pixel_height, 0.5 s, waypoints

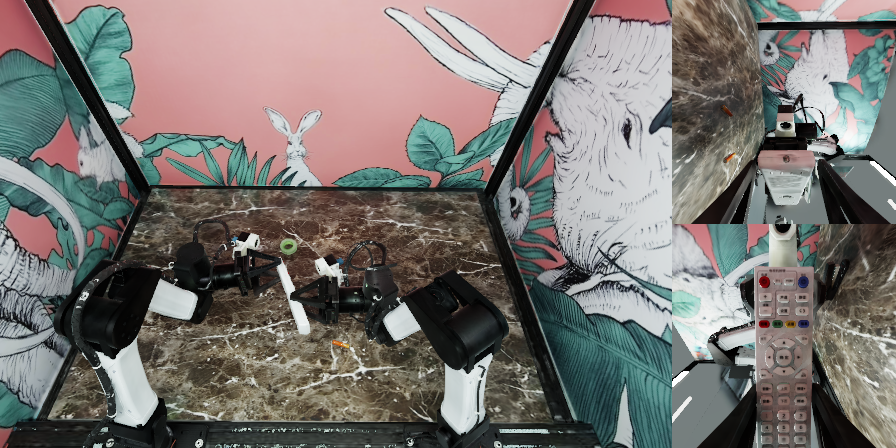R -77 723 371, -100 0 -4, 0 100 -1, 48. L -130 722 452, 99 1 15, 1 -100 0, 60. Camera 882, 1 77 63, 100 -1 0

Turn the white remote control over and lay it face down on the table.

R298301159500501500490 L277271158500500500479
